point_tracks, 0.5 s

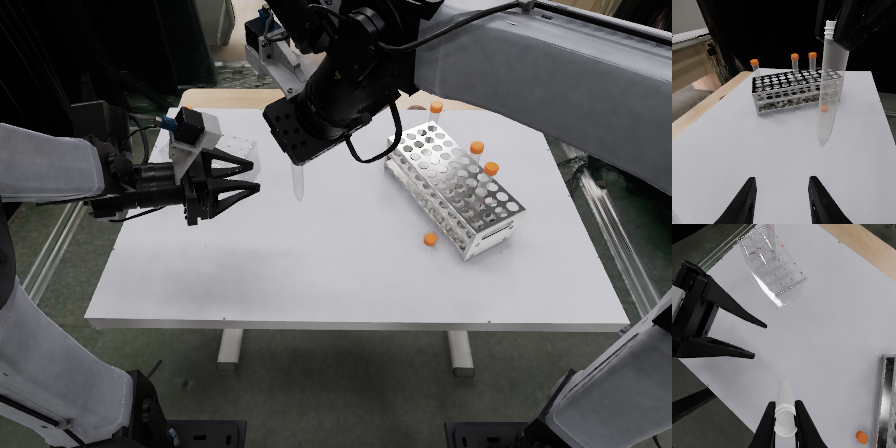R -48 -99 489, -38 16 91, 75 -52 41, 15. L -125 -66 569, 91 -13 39, 32 82 -48, 39. Camera 567, 1 -59 -81
0: (333.4, 99.9, 0.380)
1: (284.6, 149.5, 0.482)
2: (307.5, 136.7, 0.496)
10: (155.7, 185.2, 0.521)
11: (252.6, 193.7, 0.554)
12: (243.3, 161.7, 0.583)

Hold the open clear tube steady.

0: (315.0, 101.7, 0.381)
1: (271.3, 149.1, 0.484)
2: (290.2, 138.0, 0.496)
10: (170.5, 214.3, 0.521)
11: (266.2, 203.8, 0.531)
12: (254.3, 173.1, 0.564)
